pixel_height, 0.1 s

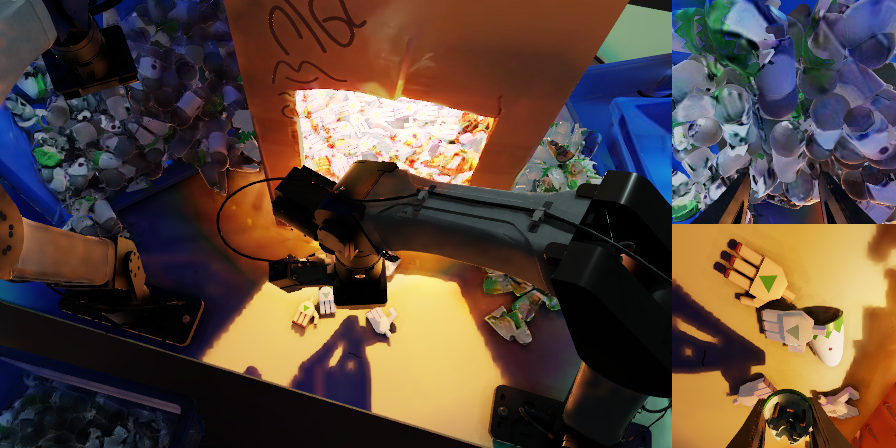R 31 666 215, 4 100 -4, -3 4 100, 30. L -334 553 491, -22 90 37, 91 6 40, 49. Camera 717, 0 90 43, 100 0 0

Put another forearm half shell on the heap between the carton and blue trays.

R352278079505499505495 L101073179501500500501
